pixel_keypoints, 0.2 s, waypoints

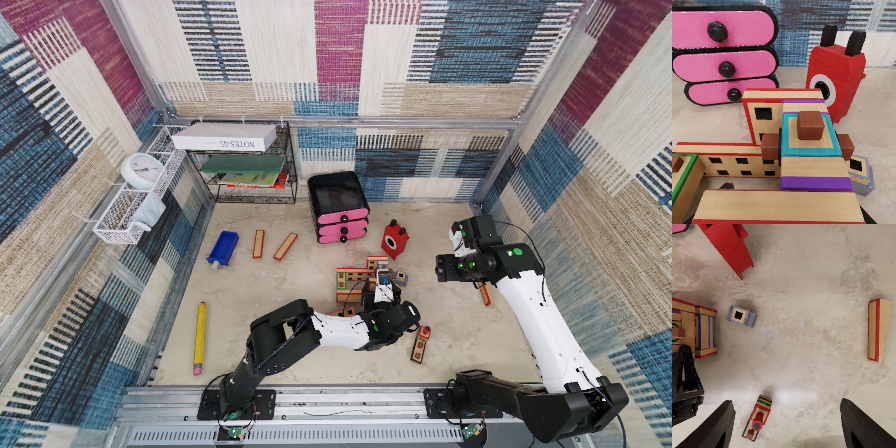R 314 126 773, -1 24 97, 100 0 1, 75. L 131 183 882, 1 -56 83, 100 0 -1, 63. Camera 911, 1 -63 -78

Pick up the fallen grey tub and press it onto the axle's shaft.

R636562500600569500631569500 L546639516547592515535592514
